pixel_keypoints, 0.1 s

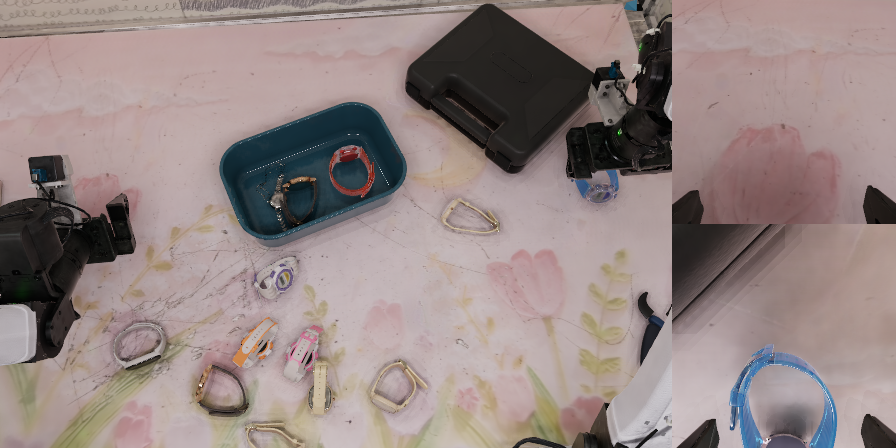R 377 -79 885, 1 28 96, 100 -8 2, 79. L -337 -23 848, -6 -55 83, 100 -9 1, 89. Camera 813, -2 -42 -91

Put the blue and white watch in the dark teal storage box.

R794376522726433518789426517
